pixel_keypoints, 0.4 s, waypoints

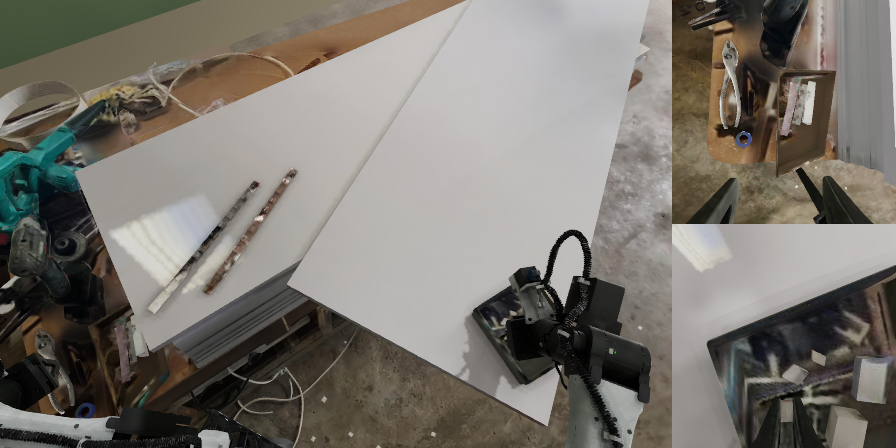R 333 194 707, -8 10 99, 99 -13 9, 9. L -519 265 652, -20 4 98, 81 -55 19, 59. Camera 970, 0 -50 -86

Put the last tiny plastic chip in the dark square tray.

R714677522670658520681654518 L155773499222708499181749500
